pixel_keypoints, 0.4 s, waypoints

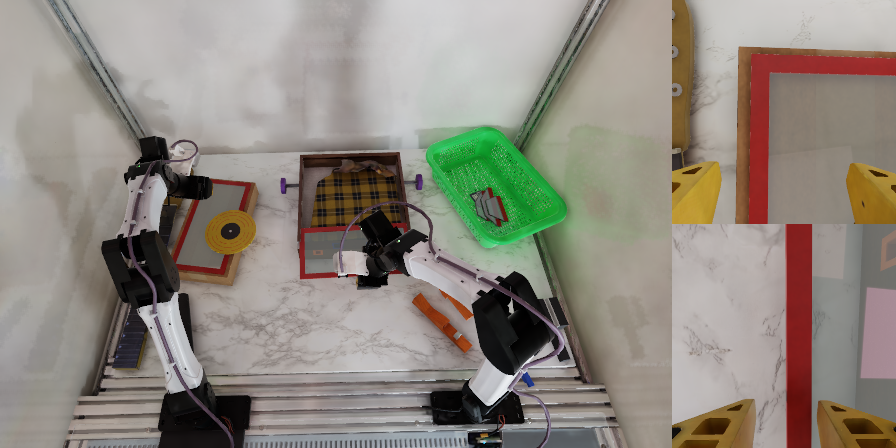R 60 126 980, -38 35 86, -6 -93 36, 31. L -390 -99 1084, 13 1 99, 99 8 -13, 60. Camera 986, -1 -52 -85

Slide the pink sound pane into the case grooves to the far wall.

R546561503523591506522556505 L338440500376448499347445500
